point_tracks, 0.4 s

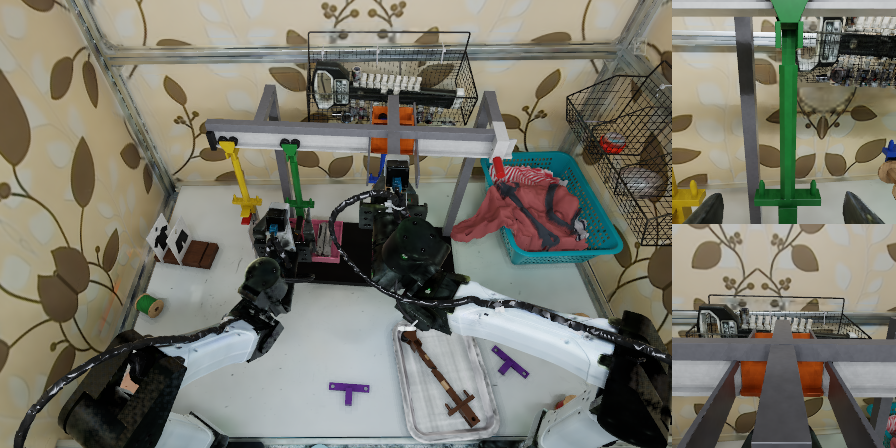R 94 -83 662, 8 -86 51, 100 5 -7, 22. L -90 -22 781, 8 -86 50, 100 5 -7, 68. Camera 881, -2 -62 -78
0: (391.7, 237.6, 0.602)
1: (379.7, 173.9, 0.664)
2: (405.3, 175.0, 0.661)
10: (280.8, 268.8, 0.721)
11: (312.2, 213.9, 0.778)
12: (268.0, 211.6, 0.784)

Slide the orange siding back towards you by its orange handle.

0: (392.6, 245.3, 0.597)
1: (382.5, 180.6, 0.659)
2: (405.2, 181.6, 0.656)
10: (280.8, 268.8, 0.721)
11: (312.2, 213.9, 0.778)
12: (268.1, 211.6, 0.784)
